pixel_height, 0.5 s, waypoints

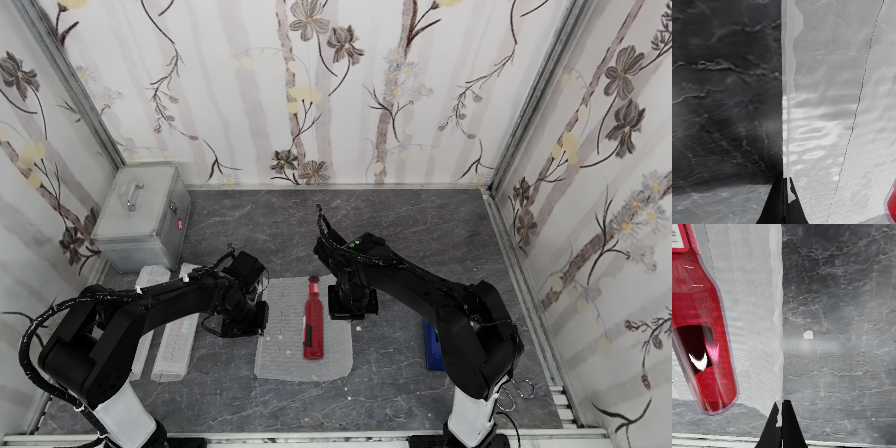R 38 794 375, -4 100 -2, 100 4 4, 2. L -175 874 376, 26 96 0, 96 -26 3, 2. Camera 891, 1 78 63, 100 -1 0

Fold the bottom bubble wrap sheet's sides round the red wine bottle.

R317317101501502495498 L262331021501500466498
